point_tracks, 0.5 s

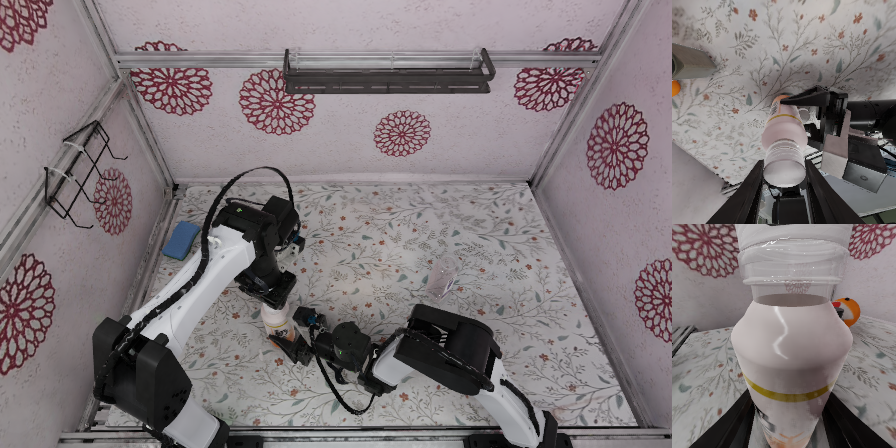R -120 229 862, -89 -27 36, 44 -70 57, 60. L -129 152 775, 2 62 78, 86 39 -33, 38. Camera 878, 0 -64 -77
0: (330.1, 346.6, 0.820)
1: (273.2, 341.5, 0.840)
2: (291.6, 311.3, 0.885)
10: (261.8, 267.7, 0.681)
11: (283.7, 305.9, 0.766)
12: (260.5, 292.9, 0.785)

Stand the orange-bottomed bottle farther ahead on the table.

0: (330.0, 346.9, 0.819)
1: (274.2, 339.8, 0.842)
2: (290.2, 313.5, 0.881)
10: (262.0, 266.4, 0.684)
11: (280.5, 304.8, 0.768)
12: (266.1, 289.9, 0.789)
